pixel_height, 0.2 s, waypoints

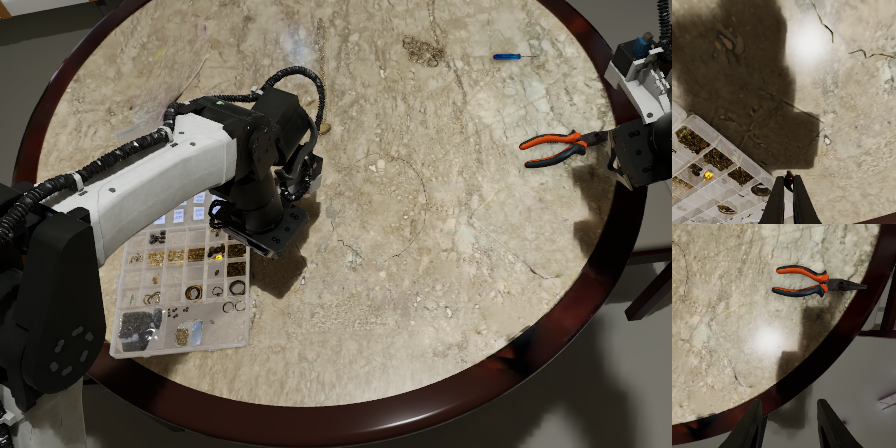R 290 560 396, -12 91 39, 96 0 29, 40. L -144 670 360, 0 100 -1, 84 -1 -55, 7. Camera 727, -8 86 51, 100 9 0

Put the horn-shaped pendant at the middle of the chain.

R627161168500500500501 L305245070499529500496
